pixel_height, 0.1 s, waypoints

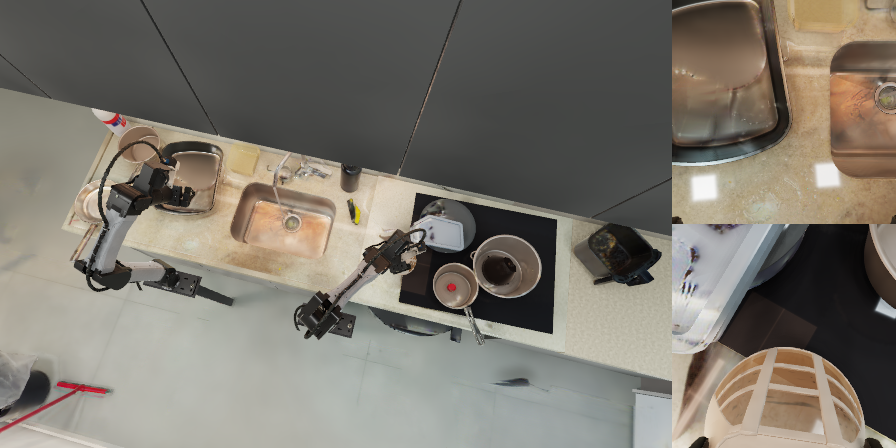R 242 1324 296, 55 81 20, 28 4 -96, 68. L -521 1159 480, 12 88 46, 97 -1 -23, 93. Camera 1477, 0 95 30, 100 0 0

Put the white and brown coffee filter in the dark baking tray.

R382259133495512509459
